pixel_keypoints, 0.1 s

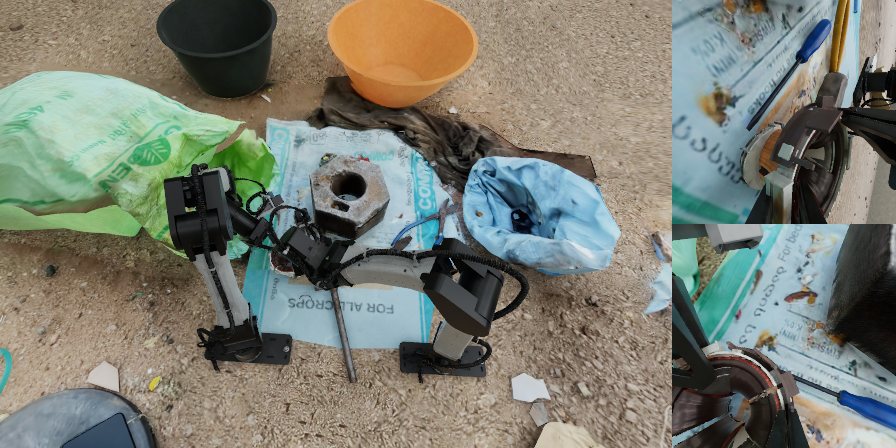R -73 64 904, -24 -15 96, 94 -28 19, 2. L -152 63 928, 72 59 37, 48 -4 -87, 17. Camera 894, 2 -50 -87

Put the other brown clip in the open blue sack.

R488543467477526473483523471 L404495499443536503440536496
